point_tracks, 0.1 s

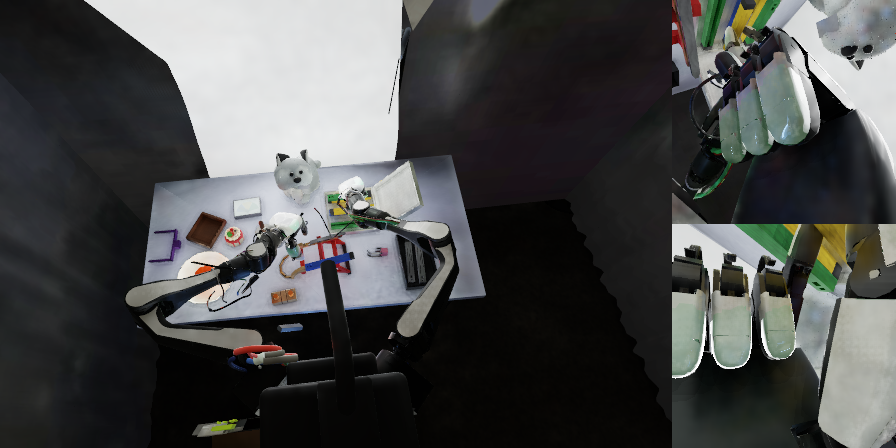R 58 -56 1453, -33 52 79, 12 85 -51, 20, tips 30 89 68, 35 45 74, 15 70 -3, 30 67 -19, 44 66 -31. L -110 64 1240, 38 48 79, 12 -87 47, 69, tips 4 -123 87, 4 -29 91, 16 -80 19, 36 -79 13, 54 -79 7. Camera 1281, -1 -48 -88
0: (363.6, 190.7, 1.358)
1: (350.5, 205.0, 1.463)
2: (351.9, 213.7, 1.442)
3: (0.030, 0.089, 0.068)
4: (0.035, 0.045, 0.074)
5: (0.015, 0.070, -0.003)
6: (0.030, 0.067, -0.019)
7: (0.044, 0.066, -0.031)
10: (284.1, 226.2, 1.145)
11: (304.4, 231.8, 1.261)
12: (299.8, 256.4, 1.219)
13: (0.004, -0.123, 0.087)
14: (0.004, -0.029, 0.091)
15: (0.016, -0.080, 0.019)
16: (0.036, -0.079, 0.013)
17: (0.054, -0.079, 0.007)

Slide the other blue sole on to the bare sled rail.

0: (367.6, 187.1, 1.318)
1: (354.9, 203.2, 1.421)
2: (355.4, 207.8, 1.411)
10: (284.1, 226.2, 1.145)
11: (304.6, 231.1, 1.262)
12: (299.7, 257.2, 1.217)
13: (0.004, -0.122, 0.087)
14: (0.004, -0.030, 0.091)
